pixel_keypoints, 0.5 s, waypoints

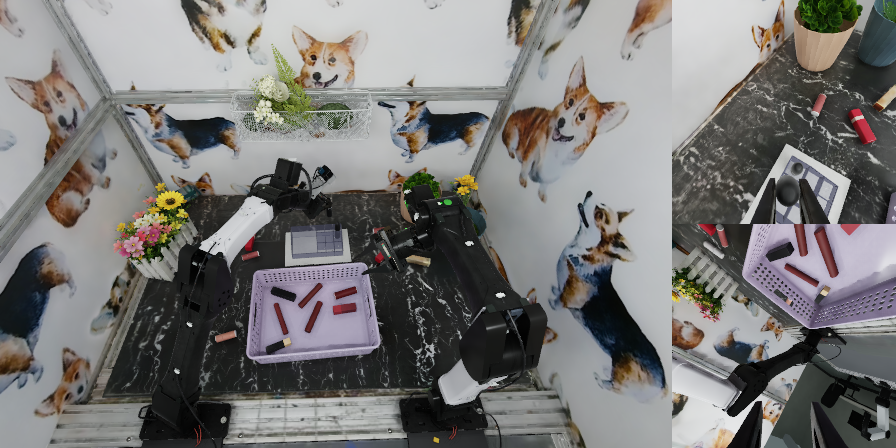R 61 91 725, -83 43 37, 43 90 -7, 34. L -28 -67 961, 66 2 75, 57 64 -52, 16. Camera 889, 0 -64 -77

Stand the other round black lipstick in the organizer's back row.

R583538480529553480541588479 L462467510493477513488469508
